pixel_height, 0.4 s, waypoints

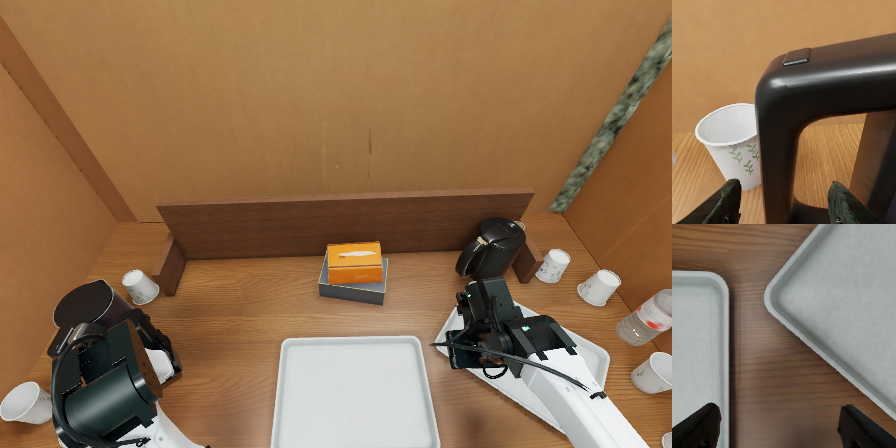R 253 667 268, 0 95 32, 100 -1 3, 54. L -562 699 264, -98 18 -5, -4 9 100, 39. Camera 820, -1 73 69, 100 2 0

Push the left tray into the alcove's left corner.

R465351152500500500500 L111358132498507496501
